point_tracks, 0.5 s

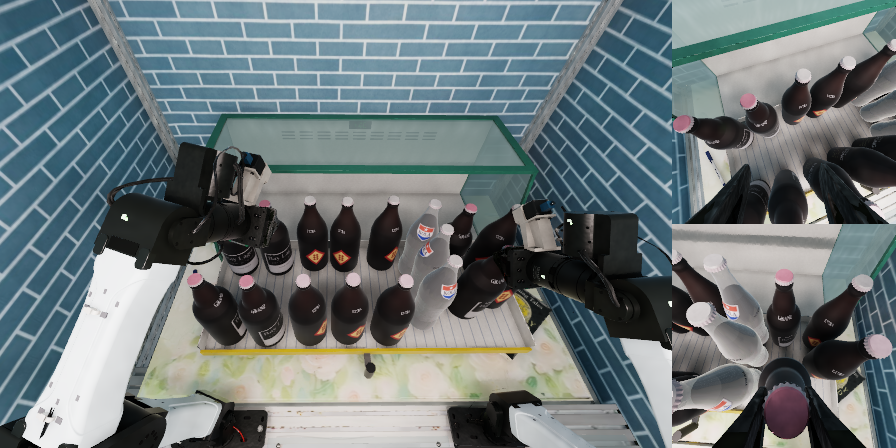R 337 65 558, -7 -10 99, 100 -7 6, 33. L -146 -7 548, 22 -3 97, 94 26 -21, 60. Camera 798, 1 -65 -76
0: (558.6, 273.6, 0.439)
1: (493.9, 258.2, 0.556)
2: (519.8, 256.1, 0.560)
10: (223.0, 221.8, 0.431)
11: (279.4, 225.5, 0.540)
12: (242.8, 215.0, 0.556)

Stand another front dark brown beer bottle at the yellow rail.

0: (558.6, 279.8, 0.434)
1: (499.9, 258.4, 0.550)
2: (509.5, 257.3, 0.552)
10: (222.9, 221.8, 0.431)
11: (279.3, 225.5, 0.540)
12: (242.7, 214.9, 0.556)
